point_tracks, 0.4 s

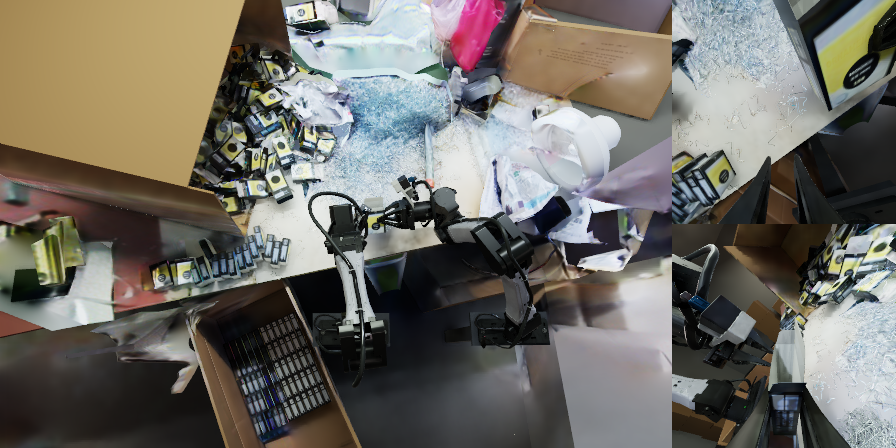R 127 -18 1378, -99 14 -2, -8 -43 90, 22. L 27 52 1362, 3 1 100, 87 50 -3, 22. Camera 1437, 0 -26 -97
0: (421.6, 211.8, 1.380)
1: (381.6, 220.7, 1.359)
2: (379.2, 214.6, 1.397)
10: (344.9, 243.5, 1.242)
11: (351.8, 245.9, 1.362)
12: (339.1, 238.6, 1.363)

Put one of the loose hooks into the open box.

0: (421.9, 212.7, 1.375)
1: (381.6, 222.5, 1.358)
2: (379.3, 213.7, 1.389)
10: (333.3, 237.3, 1.260)
11: (339.1, 250.4, 1.374)
12: (330.1, 239.7, 1.381)
